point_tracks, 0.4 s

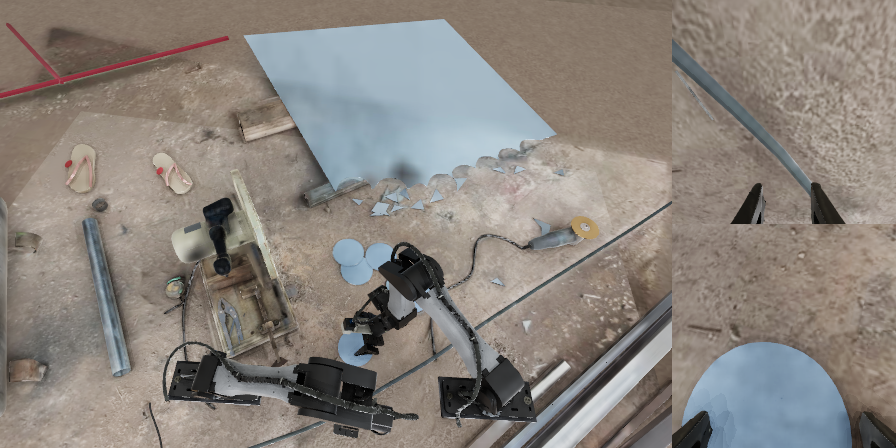R 63 376 1181, -65 56 51, -15 -75 64, 93. L 29 542 1020, -3 52 85, -17 84 -52, 31. Camera 1224, 2 -52 -85
0: (381.7, 323.8, 1.120)
1: (358.6, 356.5, 1.145)
2: (352.2, 323.3, 1.217)
10: (349.1, 413.1, 0.918)
11: (345.0, 426.4, 1.007)
12: (347.8, 406.4, 1.034)

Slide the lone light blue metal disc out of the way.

0: (385.2, 331.1, 1.112)
1: (364.5, 365.5, 1.136)
2: (356.9, 332.1, 1.211)
10: (349.1, 413.2, 0.918)
11: (344.9, 426.7, 1.007)
12: (347.7, 406.2, 1.034)
